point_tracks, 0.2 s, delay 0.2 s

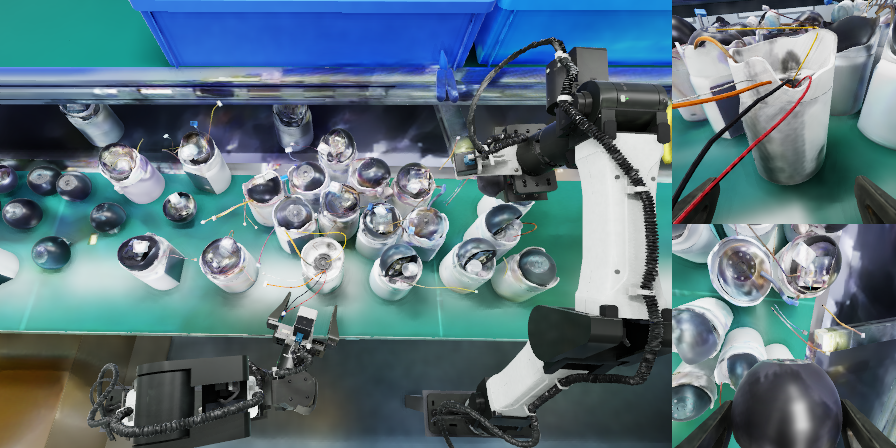R 275 -84 644, -13 15 98, -10 -99 14, 72. L -50 163 777, 26 -82 50, 96 28 -3, 93. Camera 825, 0 -39 -92
0: (547.1, 150.2, 0.526)
1: (503.6, 201.0, 0.638)
2: (495.2, 147.9, 0.650)
10: (292.8, 364.3, 0.716)
11: (338.1, 312.7, 0.775)
12: (284.8, 296.5, 0.778)

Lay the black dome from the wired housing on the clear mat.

0: (591.7, 147.3, 0.534)
1: (540.5, 194.5, 0.648)
2: (539.0, 144.1, 0.658)
10: (301.0, 375.4, 0.704)
11: (348.0, 322.3, 0.757)
12: (293.5, 305.6, 0.767)
